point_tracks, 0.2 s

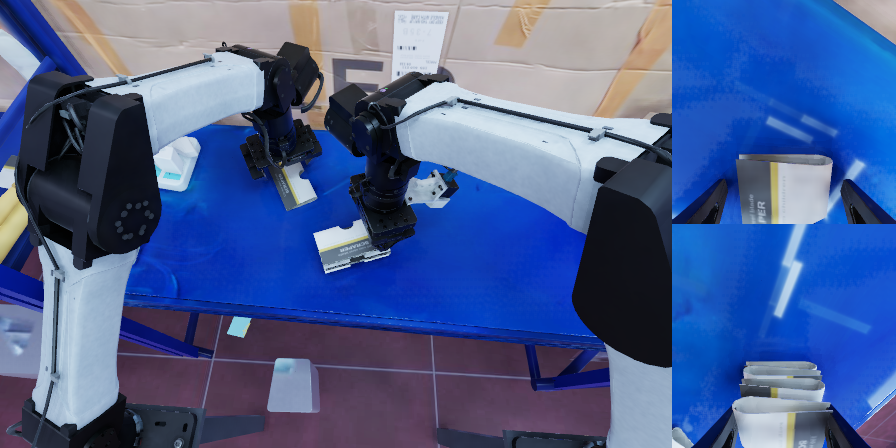R 66 10 571, 0 52 85, 30 81 -50, 61. L -97 -110 681, -2 32 95, 92 -37 15, 85. Camera 559, -3 -47 -88
0: (385.8, 184.2, 0.469)
1: (368.2, 210.1, 0.591)
2: (386.0, 251.3, 0.551)
10: (277.3, 131.6, 0.567)
11: (310.8, 157.6, 0.689)
12: (259.9, 176.5, 0.673)

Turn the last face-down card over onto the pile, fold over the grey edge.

0: (386.7, 185.9, 0.472)
1: (371.1, 214.7, 0.591)
2: (386.4, 250.4, 0.555)
10: (276.8, 135.5, 0.576)
11: (310.7, 160.3, 0.697)
12: (260.7, 179.8, 0.682)
